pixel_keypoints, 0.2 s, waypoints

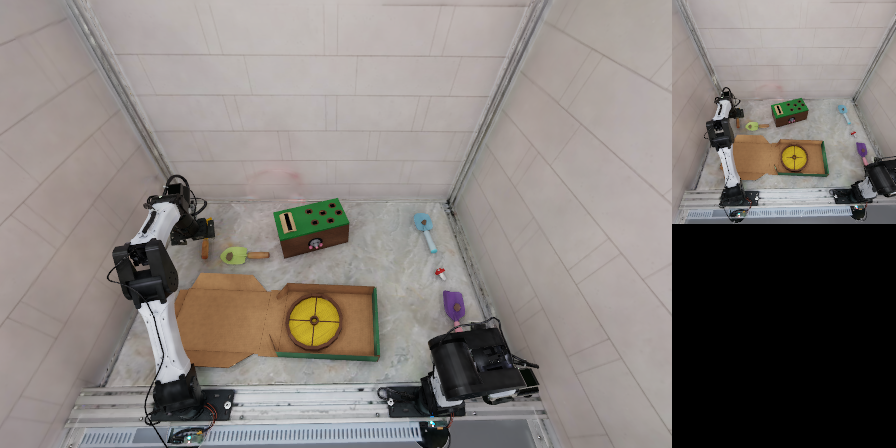R 379 354 856, 2 -28 96, -100 -3 2, 25. L -493 55 1022, -8 44 89, -96 20 -19, 92. Camera 893, 1 -64 -77

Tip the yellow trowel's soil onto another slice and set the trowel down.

R643720490626675494620675492 L351501500347528500382518501
